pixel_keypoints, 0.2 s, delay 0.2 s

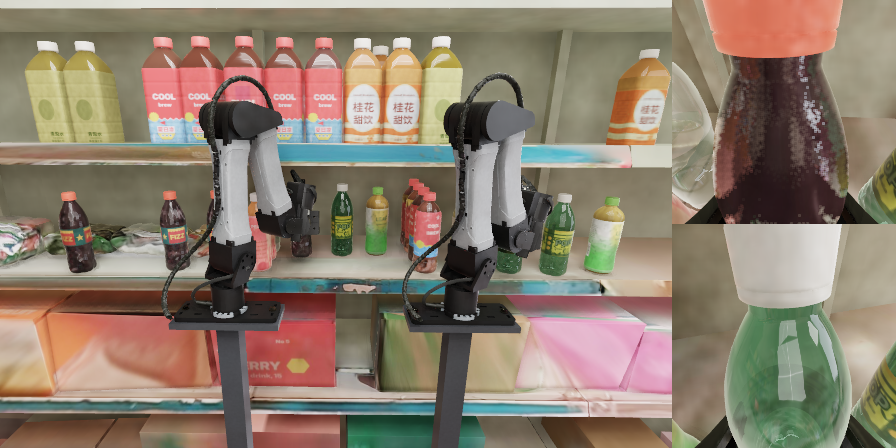R 454 17 941, 30 -7 95, 95 9 -30, 63. L -100 -8 1047, -6 -6 100, 100 -1 6, 62. Camera 391, 0 -96 -28

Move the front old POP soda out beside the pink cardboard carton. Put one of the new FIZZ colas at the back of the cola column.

R684517502666504495685505506 L467483531476471523463472527
